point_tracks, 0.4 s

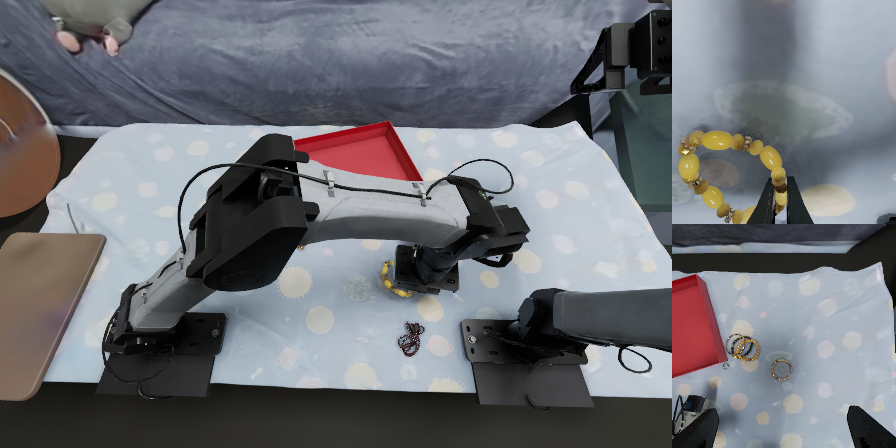R 364 -180 376, 0 2 100, 100 0 0, 92. L 146 115 544, -3 52 85, 98 16 -6, 9. Camera 548, 0 -50 -87
0: (746.9, 18.1, 0.256)
1: (572.5, 85.6, 0.376)
2: (658.4, 85.9, 0.376)
10: (433.3, 258.4, 0.442)
11: (420.9, 286.3, 0.543)
12: (405.3, 283.5, 0.545)

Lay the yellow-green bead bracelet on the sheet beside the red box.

0: (747.0, 18.0, 0.256)
1: (572.6, 85.5, 0.376)
2: (658.5, 85.8, 0.376)
10: (433.3, 258.3, 0.442)
11: (424.9, 286.4, 0.544)
12: (401.2, 282.3, 0.546)
